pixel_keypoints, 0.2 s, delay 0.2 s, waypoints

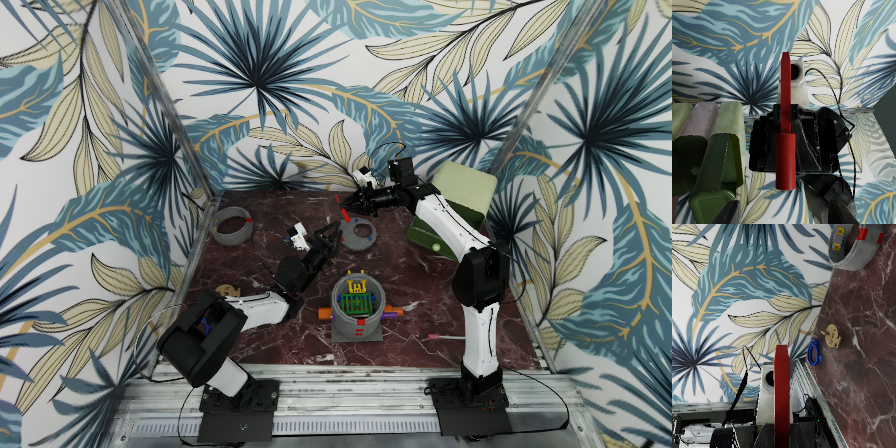R 25 -52 806, -97 19 13, 21 44 87, 7. L 4 17 772, 57 -75 33, -13 -48 -87, 47. Camera 890, 2 -61 -79

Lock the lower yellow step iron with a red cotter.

R550460500508470505510475495 L480551509503490504506509513
